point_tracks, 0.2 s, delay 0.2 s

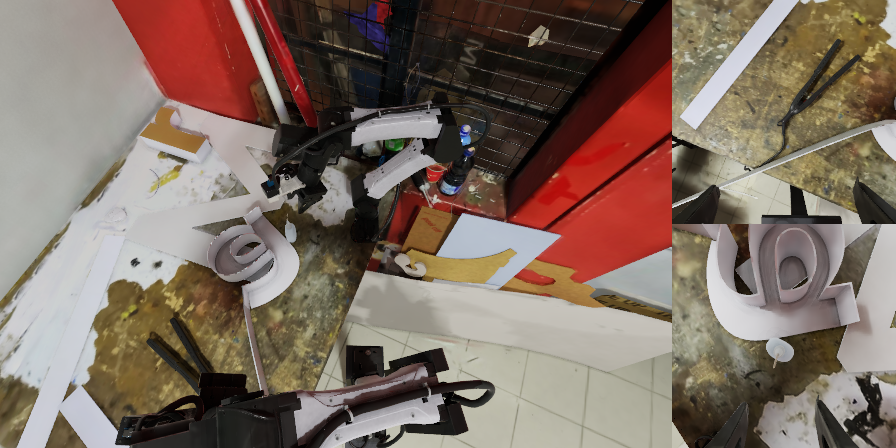R -101 -54 845, -38 61 69, -54 -76 37, 46. L -196 305 504, -48 38 79, 3 -89 45, 92. Camera 895, 0 -44 -90
0: (312.1, 168.6, 0.762)
1: (303.0, 212.4, 0.833)
2: (290.1, 193.4, 0.857)
10: (224.0, 433.7, 0.409)
11: (214.5, 383.5, 0.529)
12: (200.0, 469.0, 0.479)

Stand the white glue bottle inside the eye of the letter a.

0: (310.9, 174.3, 0.772)
1: (301.4, 217.1, 0.842)
2: (288.6, 198.2, 0.866)
